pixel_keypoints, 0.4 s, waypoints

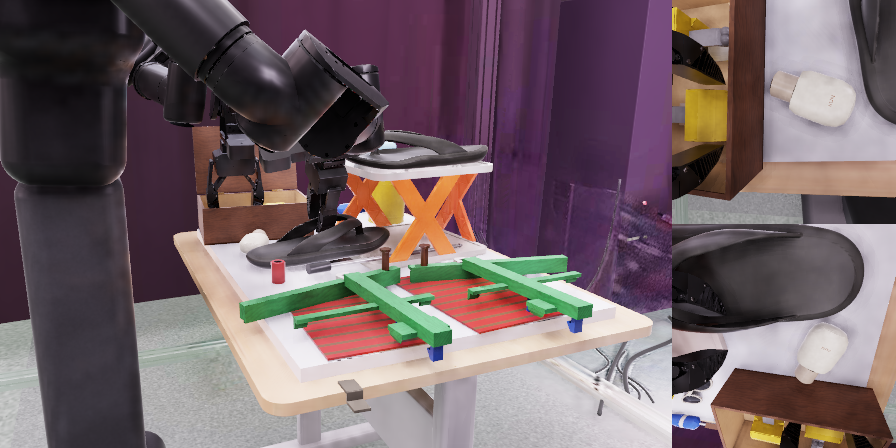R -32 -7 1150, -11 74 66, -36 -65 67, 37. L -212 -15 1251, -3 94 34, -96 7 -28, 65. Camera 336, 0 -97 -24

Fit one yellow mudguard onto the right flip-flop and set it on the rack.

R489421500485500511482491489 L399408500392491505409489494
